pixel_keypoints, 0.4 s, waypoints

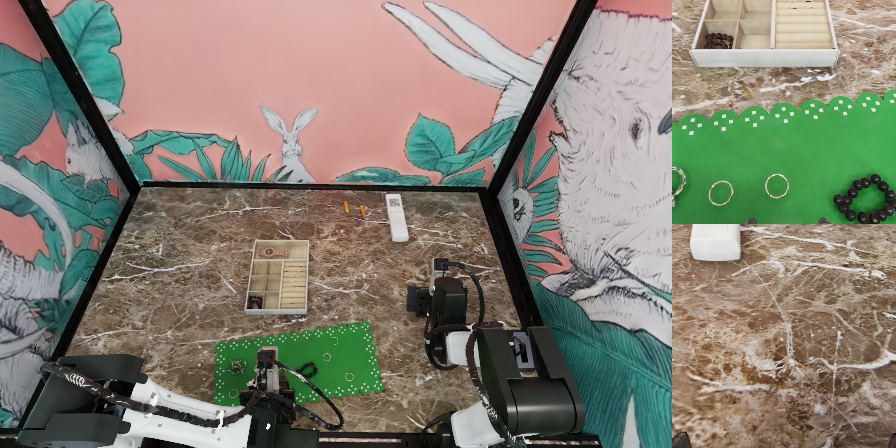R 244 161 938, 10 -30 95, 99 2 -10, 91. L -127 316 779, 0 -30 95, 100 -2 -1, 28. Camera 884, 2 -63 -78

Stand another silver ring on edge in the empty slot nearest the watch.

R604633500 L425797532449725523424723524
